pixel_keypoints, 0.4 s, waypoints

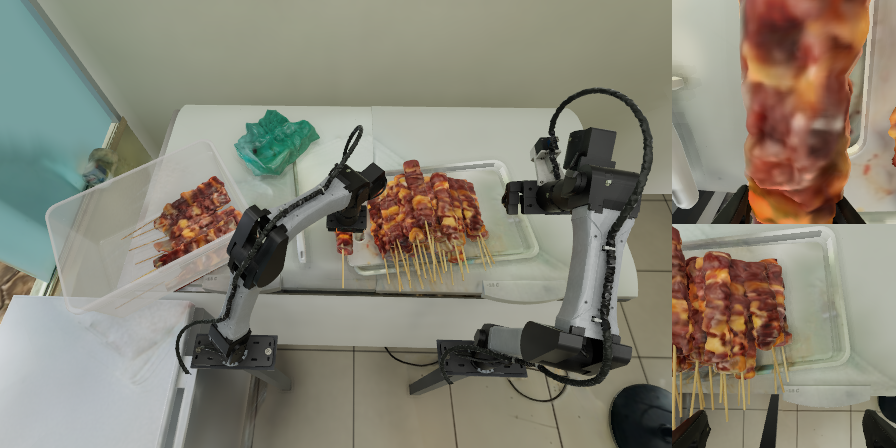R 406 -50 777, 3 1 100, 100 -1 -3, 93. L 22 14 1001, -5 39 92, 100 4 4, 48. Camera 973, -2 -47 -88

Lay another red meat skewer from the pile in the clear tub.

R723458500 L511470467520496472499496475
